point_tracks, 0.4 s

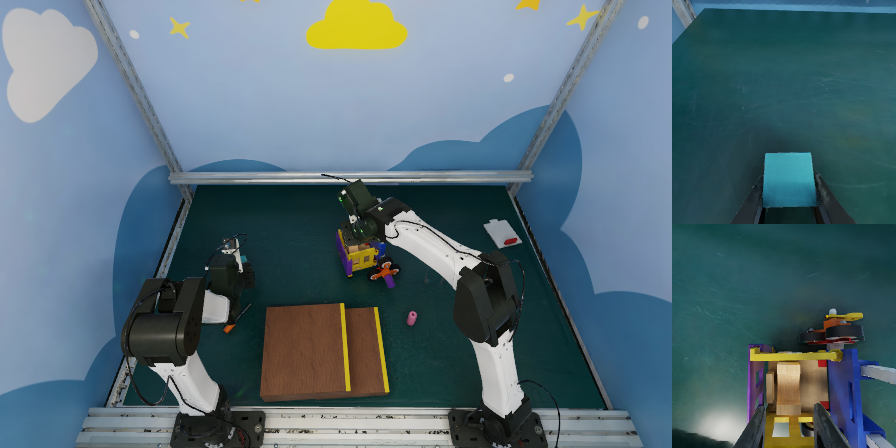R 53 27 933, -14 14 98, 96 -21 17, 36. L -277 119 1004, -8 -33 94, 99 -9 6, 29. Camera 892, -1 -63 -78
0: (365.7, 228.1, 0.816)
1: (345.8, 236.3, 0.928)
2: (365.5, 231.8, 0.938)
10: (232.4, 285.4, 0.891)
11: (249.2, 264.3, 1.006)
12: (232.2, 265.9, 1.003)

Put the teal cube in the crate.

0: (371.1, 223.1, 0.779)
1: (349.7, 231.6, 0.892)
2: (370.1, 227.1, 0.901)
10: (234.4, 271.3, 0.870)
11: (249.0, 252.3, 0.983)
12: (241.9, 252.4, 0.983)
